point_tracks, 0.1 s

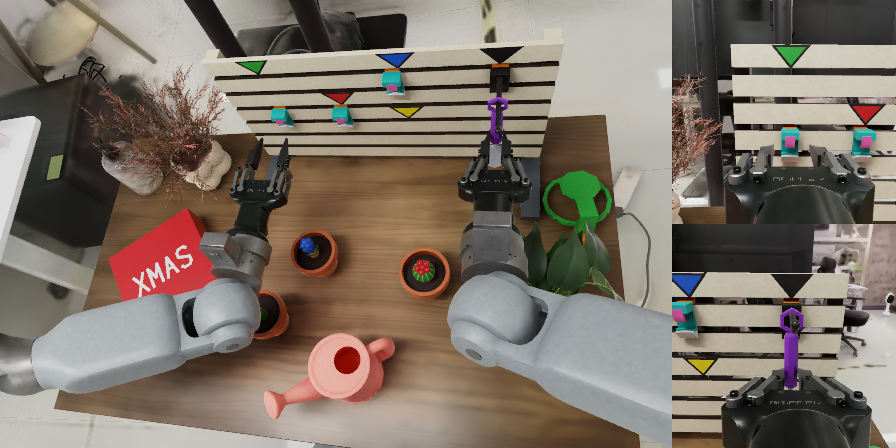R 231 -128 720, 21 -80 56, 95 4 -30, 16. L -107 -136 843, 17 -90 41, 95 5 -30, 44. Camera 857, -26 -38 -89
0: (493.4, 199.2, 0.652)
1: (483.2, 135.1, 0.725)
2: (509.3, 134.9, 0.714)
10: (256.1, 205.8, 0.794)
11: (290.4, 143.3, 0.833)
12: (255.9, 143.3, 0.852)

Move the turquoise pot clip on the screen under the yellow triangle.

0: (493.8, 186.5, 0.658)
1: (489.4, 123.9, 0.728)
2: (503.9, 123.7, 0.722)
10: (256.1, 205.9, 0.794)
11: (290.4, 143.4, 0.833)
12: (255.9, 143.4, 0.852)
